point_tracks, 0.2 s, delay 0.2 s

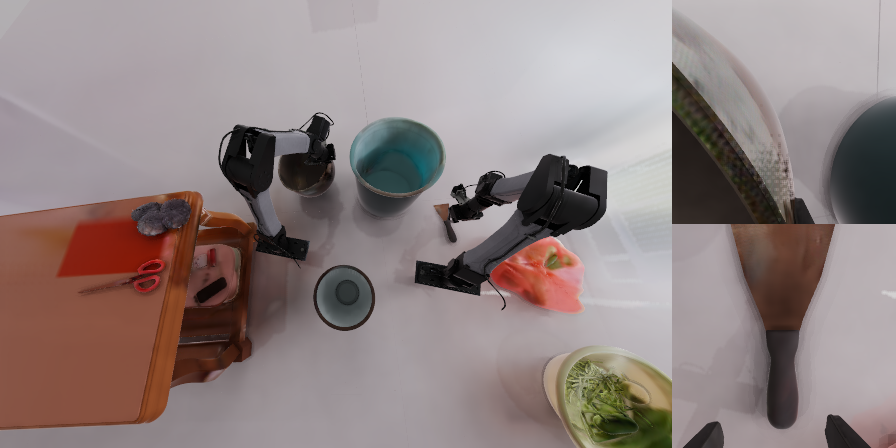R 521 -25 816, 9 30 95, 99 -15 -5, 56. L -30 -288 843, 30 -7 95, 94 -13 -31, 7. Camera 916, -10 -30 -95
0: (472.7, 207.4, 0.702)
1: (447.3, 219.5, 0.818)
2: (465.0, 216.8, 0.814)
10: (319.1, 152.1, 0.729)
11: (332.2, 159.1, 0.839)
12: (326.6, 160.6, 0.848)

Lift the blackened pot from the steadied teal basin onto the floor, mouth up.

0: (472.7, 207.4, 0.702)
1: (447.2, 219.5, 0.818)
2: (465.1, 216.8, 0.814)
10: (318.3, 162.2, 0.768)
11: (327.9, 171.5, 0.883)
12: (323.8, 172.3, 0.887)
